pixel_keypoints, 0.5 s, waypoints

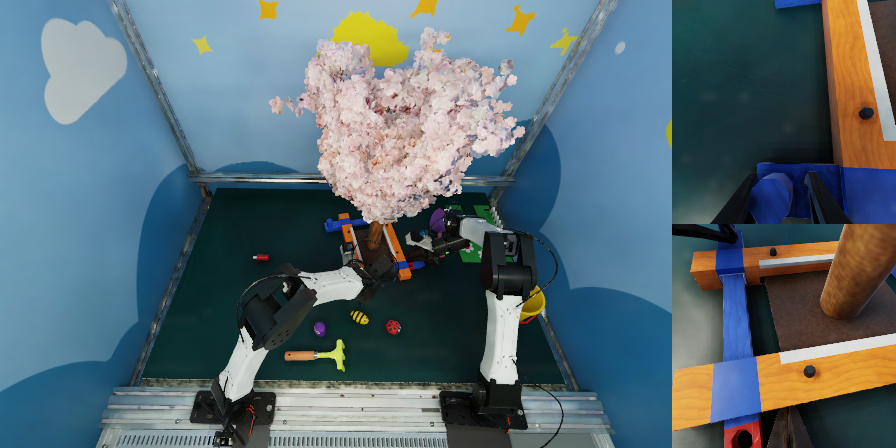R 242 112 1014, -81 36 46, 0 -79 62, 0. L 26 159 951, -25 -7 96, 96 -13 24, 32. Camera 870, 1 -64 -77

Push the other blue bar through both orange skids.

R603534498568556493567548493 L527588495524570495510574501
